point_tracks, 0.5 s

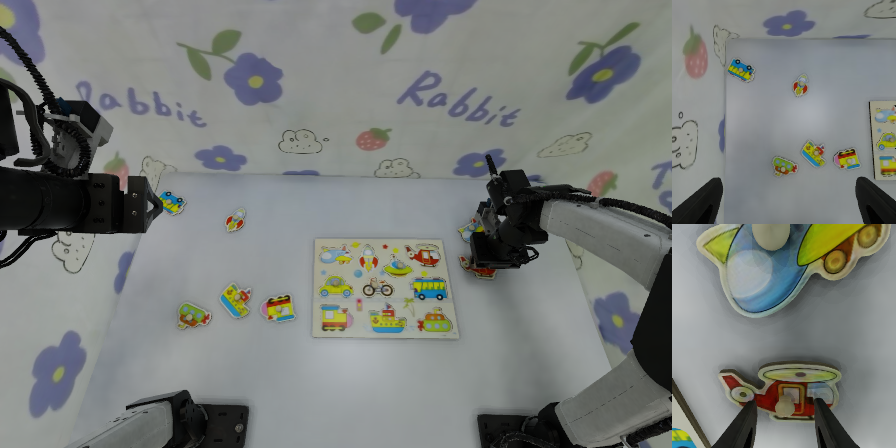R 328 89 701, 0 50 87, 100 2 -1, 40. L -296 -26 432, 1 -2 100, 100 3 -1, 94. Camera 678, 0 -48 -88
0: (508.1, 239.3, 0.597)
1: (469.1, 263.6, 0.702)
2: (496.1, 264.1, 0.701)
10: (36.9, 200.7, 0.312)
11: (162.1, 206.5, 0.431)
12: (80.2, 204.5, 0.433)

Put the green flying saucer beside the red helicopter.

0: (513.5, 227.2, 0.551)
1: (470.6, 254.2, 0.657)
2: (499.8, 254.8, 0.656)
10: (36.8, 200.7, 0.312)
11: (162.1, 206.5, 0.431)
12: (80.2, 204.5, 0.433)
